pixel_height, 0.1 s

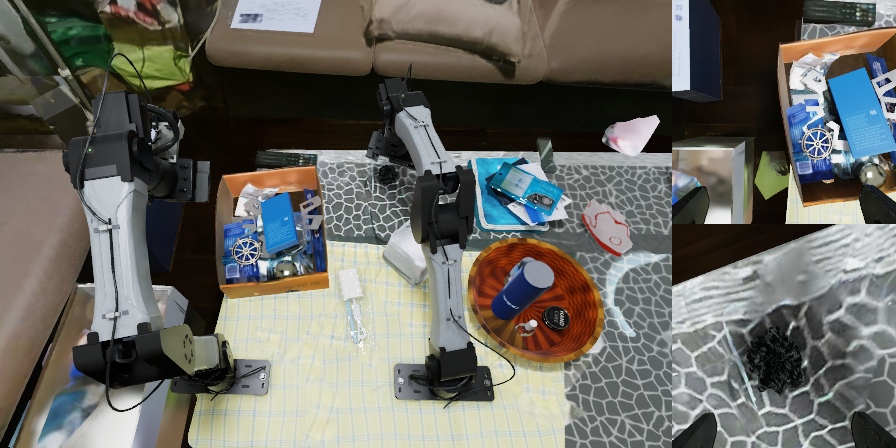R 139 808 673, 6 97 25, 94 3 -33, 82. L -284 592 439, 0 88 48, 100 0 -2, 92. Camera 899, -1 86 52, 100 1 0

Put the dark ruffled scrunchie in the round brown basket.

R391167072496499498501
